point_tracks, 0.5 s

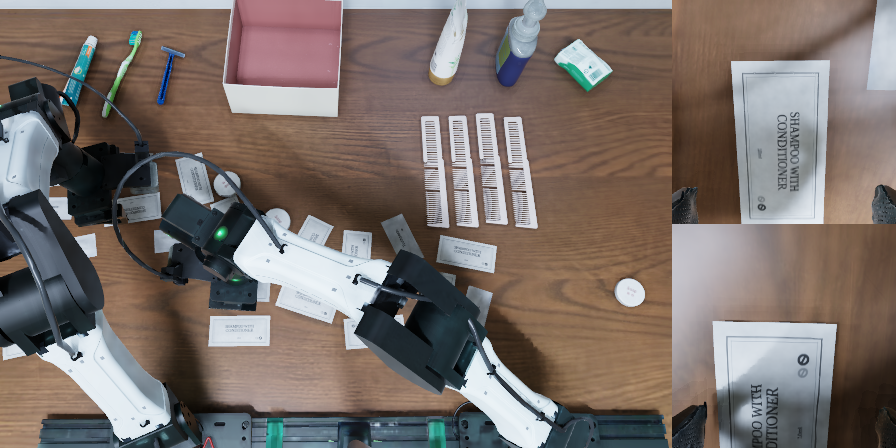R -159 88 889, -19 31 93, 2 -95 32, 68. L -345 -39 899, 16 30 94, 18 93 -33, 69. Camera 891, 1 -32 -95
0: (236.7, 260.9, 0.777)
1: (232.5, 307.6, 0.875)
2: (237.1, 252.9, 0.903)
10: (74.0, 170.6, 0.786)
11: (120.7, 225.7, 0.884)
12: (117.6, 174.7, 0.913)

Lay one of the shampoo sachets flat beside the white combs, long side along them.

0: (241.8, 264.9, 0.787)
1: (238.8, 311.5, 0.884)
2: (243.6, 257.7, 0.913)
10: (73.9, 170.5, 0.786)
11: (120.6, 225.3, 0.885)
12: (117.5, 174.8, 0.913)
